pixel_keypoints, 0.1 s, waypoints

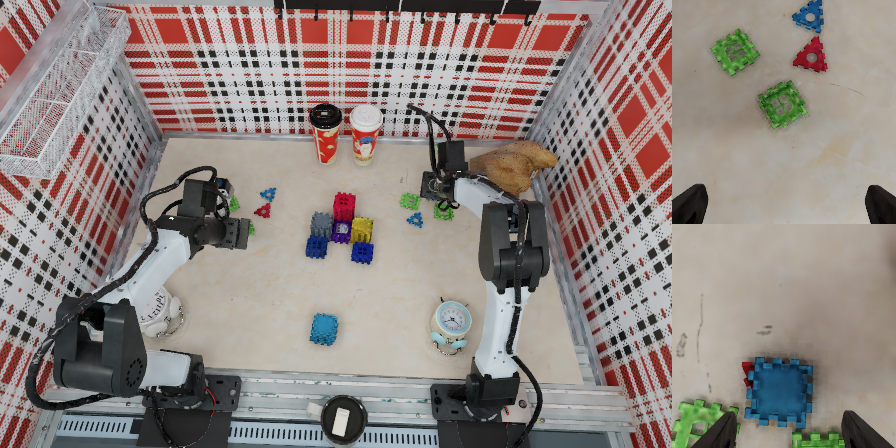R 279 -100 1126, 7 -6 100, 99 12 -6, 63. L -255 13 970, 8 -1 100, 99 13 -8, 92. Camera 942, 0 -55 -84

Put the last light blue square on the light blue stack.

R606440508582441508615449506 L373510501416514500369504501
